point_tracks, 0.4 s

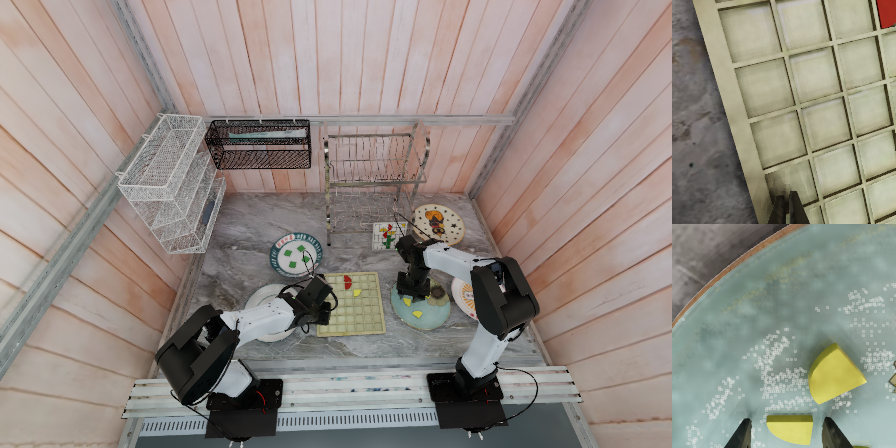R 241 249 918, -5 72 69, 97 21 -15, 38. L -47 288 886, 25 32 91, 96 4 -28, 2. Camera 892, 1 -62 -78
0: (416.4, 276.8, 0.835)
1: (398.8, 295.6, 0.922)
2: (416.1, 299.9, 0.914)
10: (308.8, 311.6, 0.777)
11: (324.8, 313.0, 0.883)
12: (318.3, 312.1, 0.890)

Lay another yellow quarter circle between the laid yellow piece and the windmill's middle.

0: (416.1, 277.6, 0.839)
1: (402.2, 297.3, 0.924)
2: (412.3, 299.8, 0.919)
10: (306.1, 316.5, 0.782)
11: (319.9, 320.4, 0.887)
12: (313.5, 319.4, 0.892)
